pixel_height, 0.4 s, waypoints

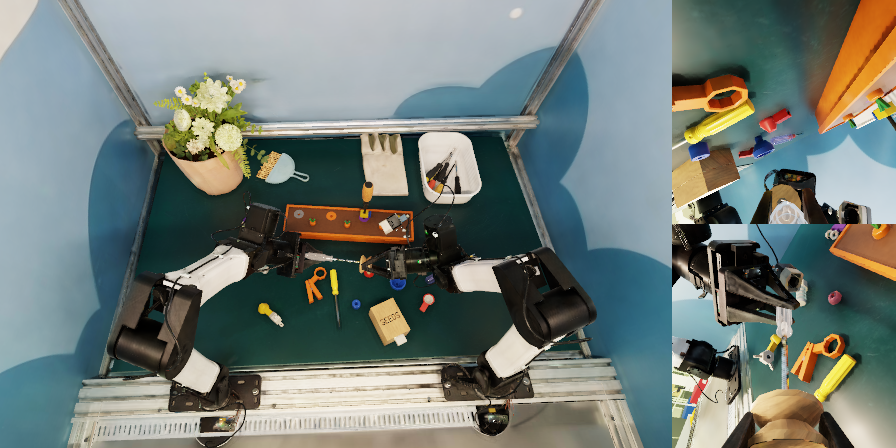R 84 825 354, -96 27 1, 23 81 54, 41. L -44 841 383, 75 63 20, 12 -43 90, 17. Camera 935, 1 87 49, 100 -1 0

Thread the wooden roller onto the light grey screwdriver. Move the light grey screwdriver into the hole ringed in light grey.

R367264112500500500459 L316257094500501501483
